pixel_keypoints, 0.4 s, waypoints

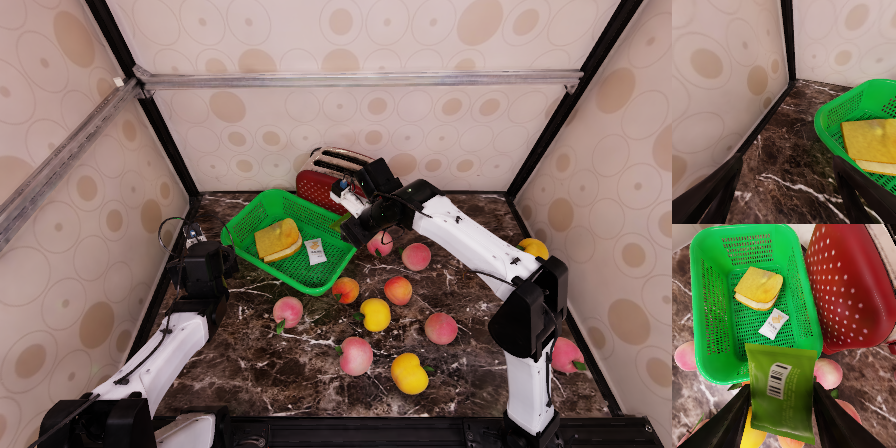R 43 13 761, -39 24 89, 67 -59 45, 59. L -327 80 744, -49 -33 81, 87 -28 41, 91. Camera 800, 0 -64 -77

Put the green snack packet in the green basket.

R502500612476533594490505590 L374584500
